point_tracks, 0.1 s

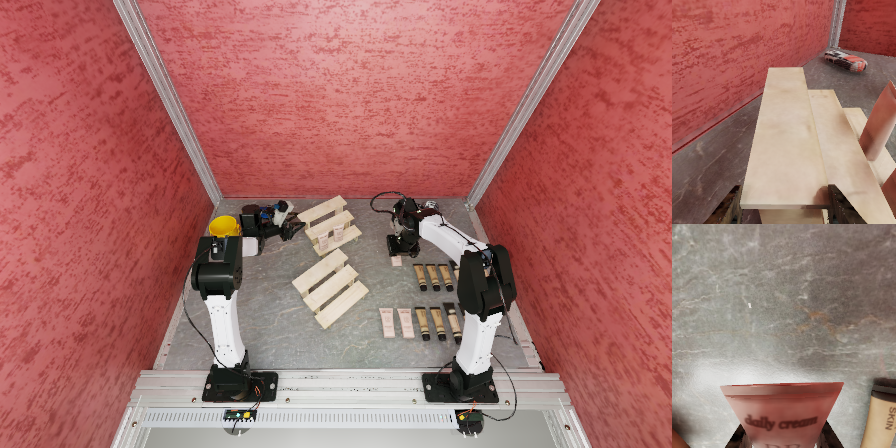R 213 104 961, -13 48 87, 99 -4 17, 38. L -136 -15 1008, 81 -29 50, 55 66 -52, 51. Camera 894, 1 -63 -78
0: (408.2, 238.6, 0.857)
1: (388.2, 253.7, 0.956)
2: (403.7, 252.8, 0.966)
10: (269.3, 229.4, 0.948)
11: (304.2, 226.2, 0.990)
12: (295.0, 213.8, 1.027)

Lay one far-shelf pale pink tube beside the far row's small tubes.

0: (412.7, 243.7, 0.874)
1: (397.2, 266.5, 0.955)
2: (411.9, 266.3, 0.959)
10: (269.4, 229.3, 0.948)
11: (303.7, 225.3, 0.992)
12: (295.6, 214.4, 1.025)
